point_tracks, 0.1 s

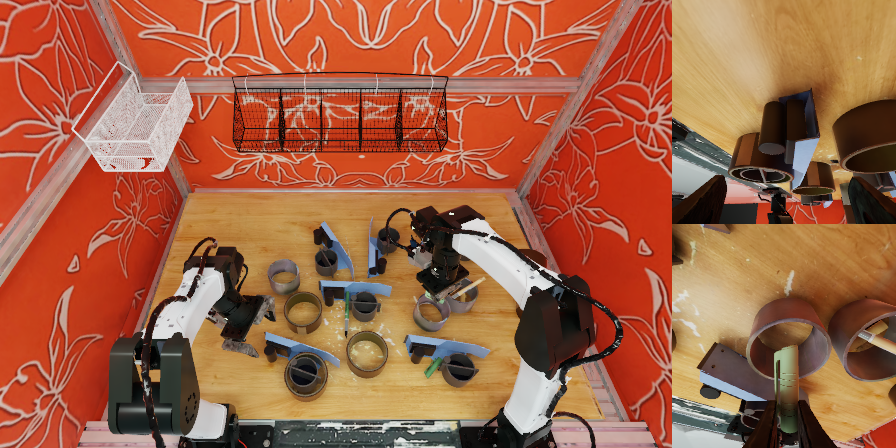R 246 174 862, 8 72 69, 86 -40 32, 16. L -169 258 827, 39 68 62, 31 -73 61, 88. Camera 894, 0 -64 -77
0: (444.8, 264.4, 0.779)
1: (432.4, 299.8, 0.856)
2: (443.8, 292.9, 0.868)
10: (233.6, 307.7, 0.753)
11: (272.7, 315.1, 0.860)
12: (252.2, 358.1, 0.794)

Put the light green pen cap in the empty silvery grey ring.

0: (446.6, 265.2, 0.776)
1: (437.3, 300.2, 0.854)
2: (443.6, 296.3, 0.860)
10: (233.8, 307.6, 0.753)
11: (272.9, 315.0, 0.861)
12: (252.3, 358.3, 0.794)
